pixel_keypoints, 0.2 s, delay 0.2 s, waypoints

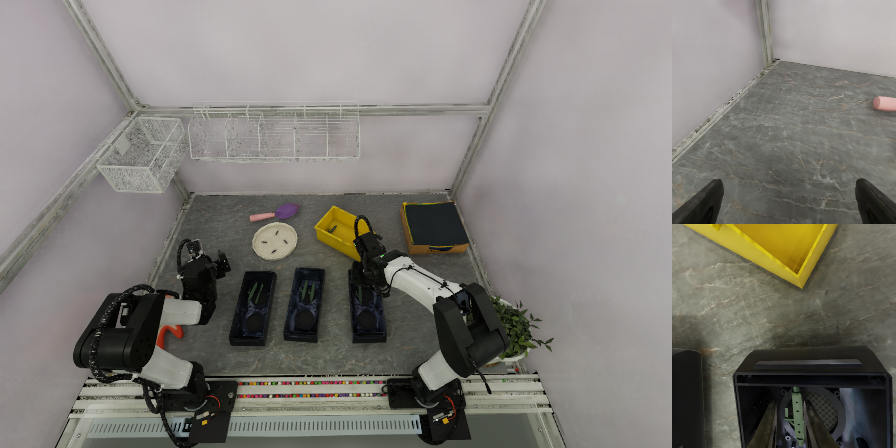R 81 174 902, -18 31 93, 98 16 14, 21. L -429 111 919, -39 -48 79, 92 -29 27, 92. Camera 877, -1 -63 -78

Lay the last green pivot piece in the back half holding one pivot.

R534558457516566465532570464 L371585500387542500352559500
